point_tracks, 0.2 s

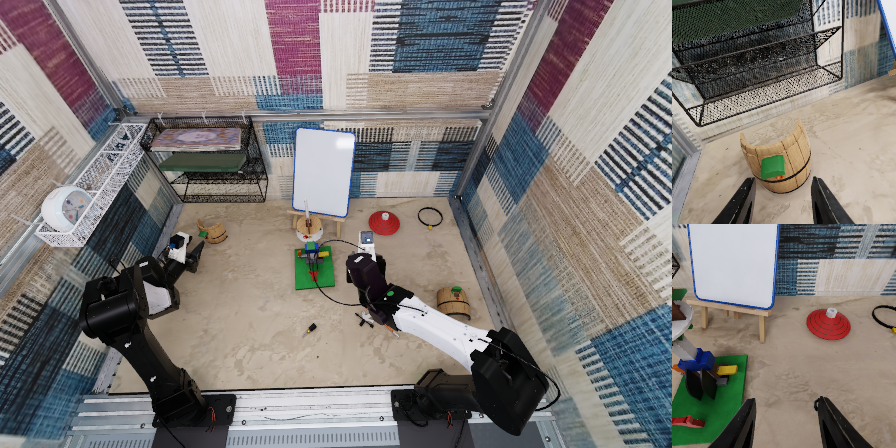R 74 89 849, -4 -44 90, 100 -3 3, 42. L -465 60 973, 27 -69 67, 93 38 1, 41. Camera 902, -1 -62 -78
0: (367.3, 280.1, 0.741)
1: (351.0, 255.2, 0.848)
2: (372.4, 254.5, 0.850)
10: (172.0, 271.2, 0.893)
11: (203.9, 245.6, 0.973)
12: (186.8, 238.7, 0.972)

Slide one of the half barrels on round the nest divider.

0: (381.2, 275.9, 0.727)
1: (362.1, 256.3, 0.839)
2: (383.6, 255.9, 0.842)
10: (172.4, 271.8, 0.906)
11: (203.4, 246.5, 0.989)
12: (186.6, 241.9, 0.995)
